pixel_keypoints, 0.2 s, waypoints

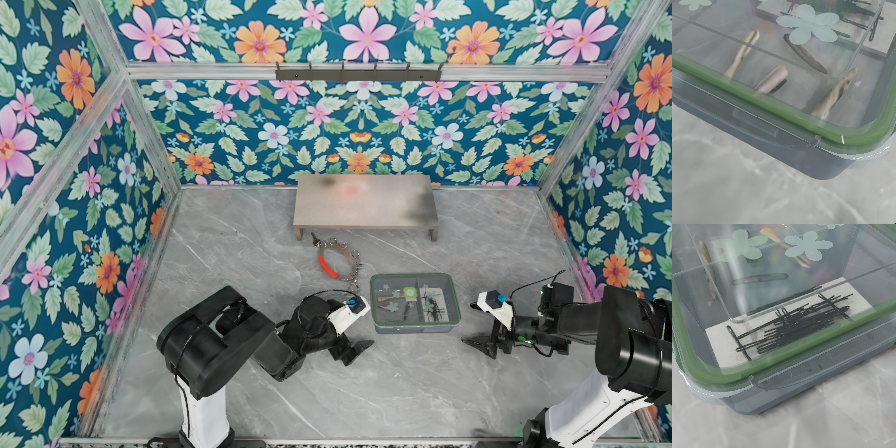R 316 231 910, -79 3 62, 43 -69 59, 92. L 53 239 908, 74 0 68, 50 66 -55, 90. Camera 886, 0 -63 -78

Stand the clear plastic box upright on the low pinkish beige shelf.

R682651510621673510633611512 L491660510543676506516616510
